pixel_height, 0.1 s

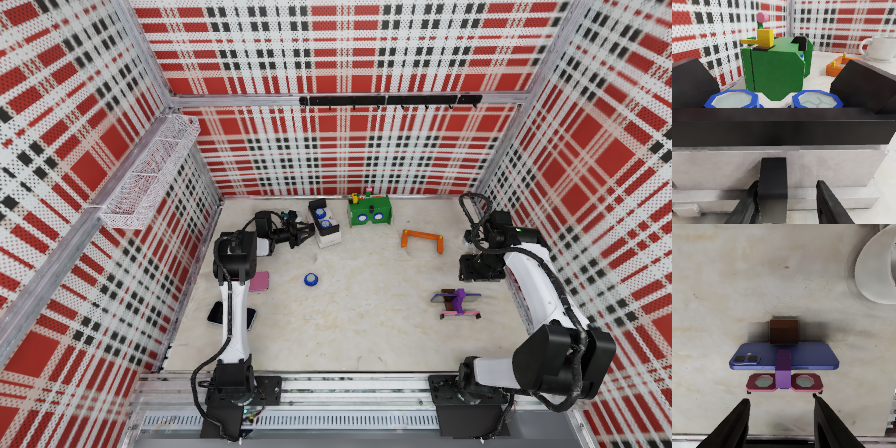R 387 716 383, 1 99 17, 100 -1 1, 42. L -104 843 659, 93 14 34, 34 -1 -94, 40. Camera 885, 0 77 63, 100 0 0

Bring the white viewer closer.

R469277169500500500499 L309228043501497502499
